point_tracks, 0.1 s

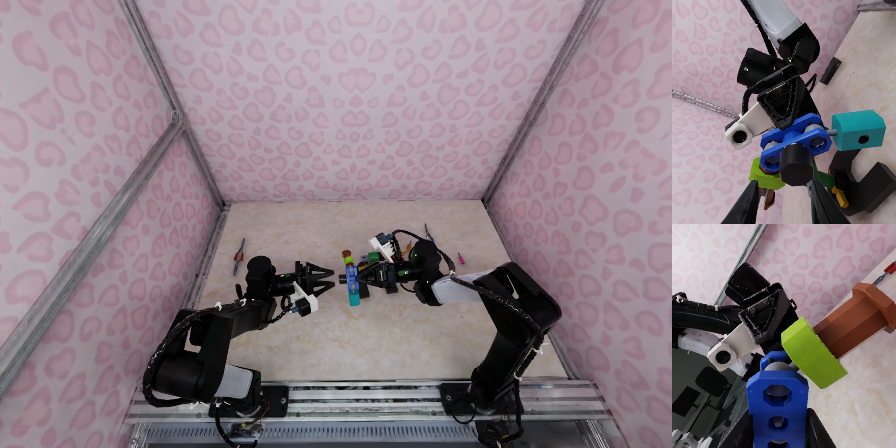R 65 148 775, -99 11 -7, -7 6 100, 32. L -17 149 761, 99 -10 10, 5 90 42, 36. Camera 872, -1 -66 -75
0: (401.5, 271.8, 0.784)
1: (360.8, 278.6, 0.749)
2: (357.9, 276.1, 0.801)
10: (285.2, 284.4, 0.750)
11: (330.3, 287.2, 0.773)
12: (329.0, 270.4, 0.749)

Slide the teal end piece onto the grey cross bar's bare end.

0: (401.9, 270.9, 0.780)
1: (360.1, 276.7, 0.760)
2: (359.0, 275.5, 0.780)
10: (281.2, 286.5, 0.746)
11: (326.6, 289.5, 0.770)
12: (325.2, 271.9, 0.749)
